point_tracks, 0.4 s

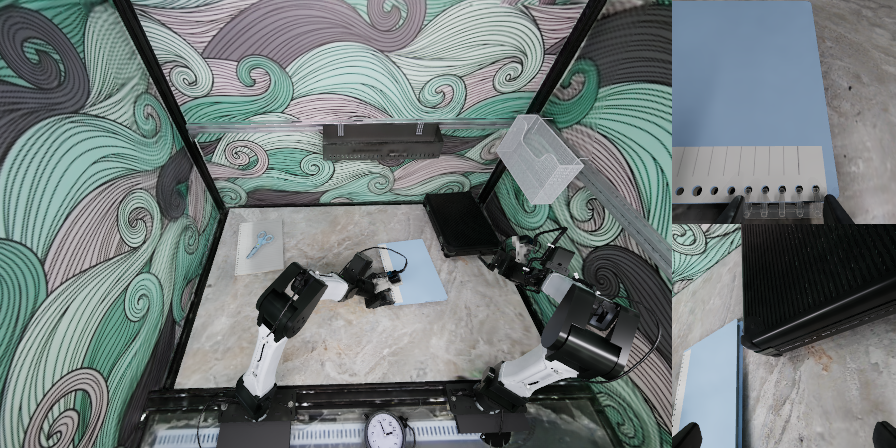R 515 124 902, -36 -20 91, 82 40 41, 93. L 181 243 923, 81 34 47, 10 71 -69, 42. Camera 889, -1 -64 -76
0: (527.4, 274.7, 0.792)
1: (481.0, 255.5, 0.879)
2: (501.0, 267.2, 0.925)
10: (362.2, 287.3, 0.867)
11: (391.6, 304.1, 0.901)
12: (387.3, 287.6, 0.944)

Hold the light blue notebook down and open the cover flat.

0: (525.3, 283.1, 0.787)
1: (479.9, 258.9, 0.860)
2: (491.5, 277.6, 0.917)
10: (365.5, 298.7, 0.813)
11: (396.9, 308.3, 0.857)
12: (395.5, 302.3, 0.870)
